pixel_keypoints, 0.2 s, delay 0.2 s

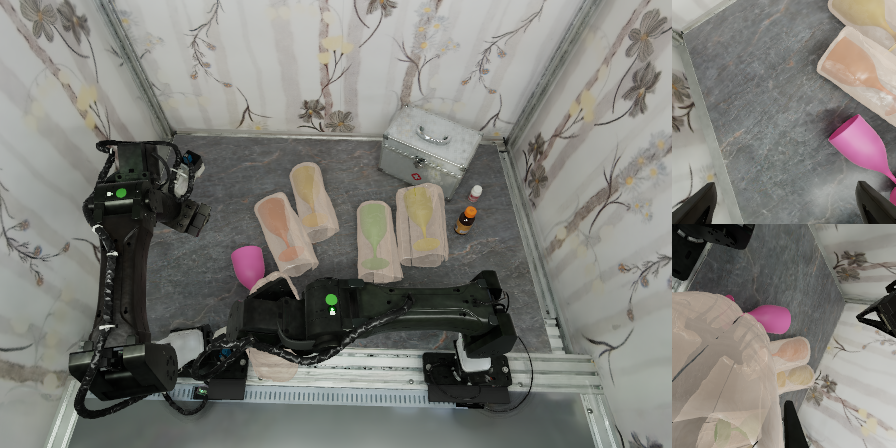R -126 134 682, -46 -9 88, -40 -87 -30, 5. L -321 -33 816, 4 0 100, 90 44 -4, 94. Camera 951, 1 -53 -85

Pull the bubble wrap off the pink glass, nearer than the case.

R457640498436615498431602500 L323472500375494500328459500
